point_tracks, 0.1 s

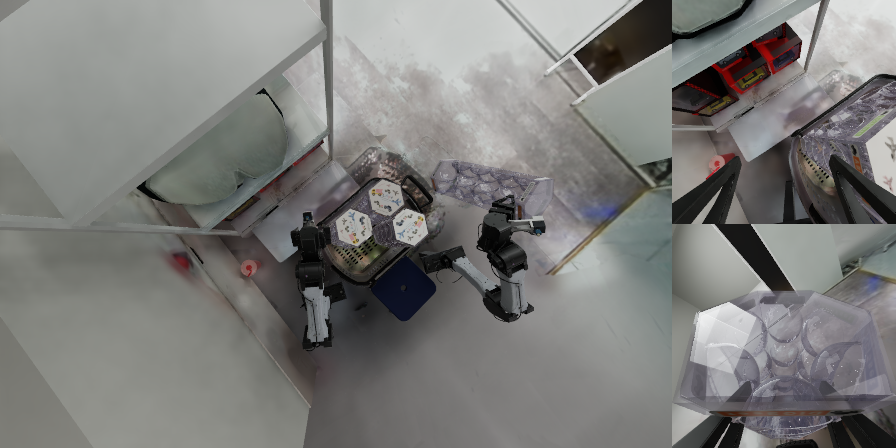R 595 -62 861, 64 -67 37, 41 71 57, 72. L -97 17 967, -12 -52 85, 99 -12 7, 94. Camera 1449, 0 -5 -100
0: (496.6, 230.0, 0.817)
1: (510.5, 195.5, 0.835)
2: (511.0, 215.8, 0.888)
10: (311.9, 247.2, 0.866)
11: (325.6, 226.7, 0.971)
12: (295.8, 230.2, 0.963)

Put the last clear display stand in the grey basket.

0: (507.0, 237.5, 0.746)
1: (517.9, 200.3, 0.767)
2: (520.9, 210.8, 0.796)
10: (297.0, 259.3, 0.850)
11: (314.0, 239.2, 0.958)
12: (284.4, 244.6, 0.958)
